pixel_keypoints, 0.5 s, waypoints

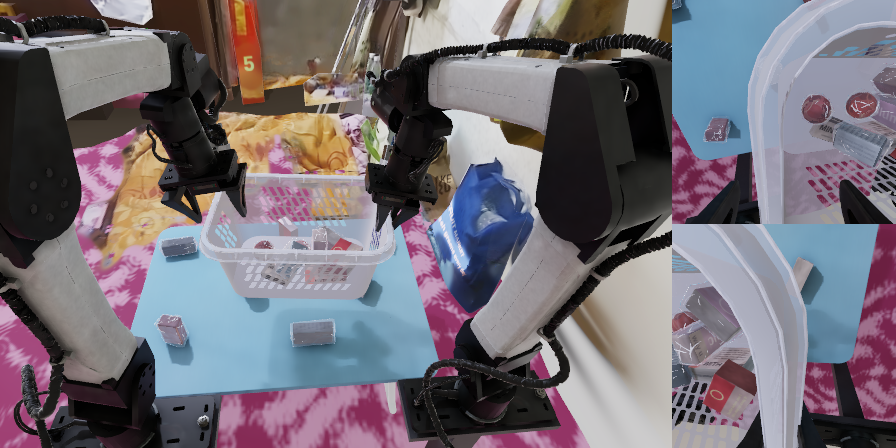R 78 1 644, -21 75 63, 98 16 14, 15. L -181 -18 627, 17 72 67, 99 -13 -10, 69. Camera 670, 4 -73 -68

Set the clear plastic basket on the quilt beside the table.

R575404491543495496555498494 L348375483408472487349481484
